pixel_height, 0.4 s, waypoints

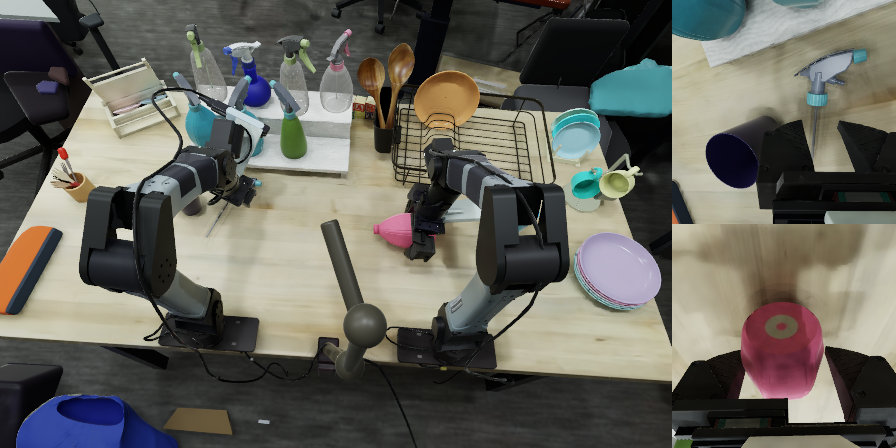R 189 814 435, -19 98 0, -6 -1 -100, 92. L -249 785 531, -17 90 40, 89 32 -34, 42. Camera 849, 1 87 49, 100 -1 0

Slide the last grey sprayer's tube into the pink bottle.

R418226097496483498501
